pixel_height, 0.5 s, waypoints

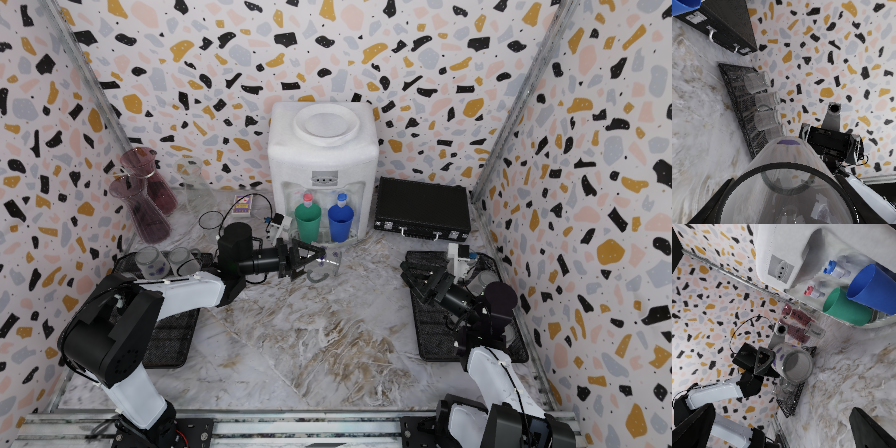R 182 631 405, -80 -2 60, 23 91 35, 98. L -21 673 464, 97 11 24, 16 -96 -22, 72. Camera 872, 3 76 65, 100 -4 0

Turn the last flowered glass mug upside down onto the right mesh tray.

R381276249512481506501 L342264249509509476481
